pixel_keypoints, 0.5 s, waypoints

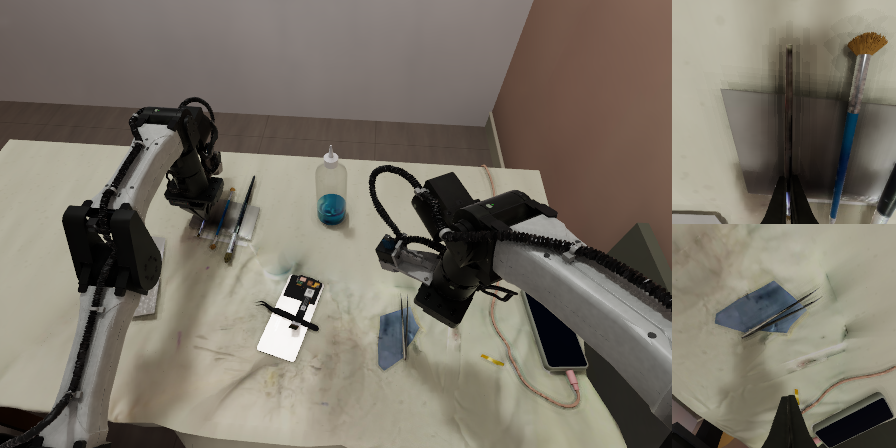R 156 124 632, -4 51 86, 55 -71 44, 0. L -284 -21 882, -1 60 80, 99 13 -9, 4. Camera 716, 0 -60 -80

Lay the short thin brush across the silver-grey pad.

R622571500597625500602610500 L350427495370485496363484495
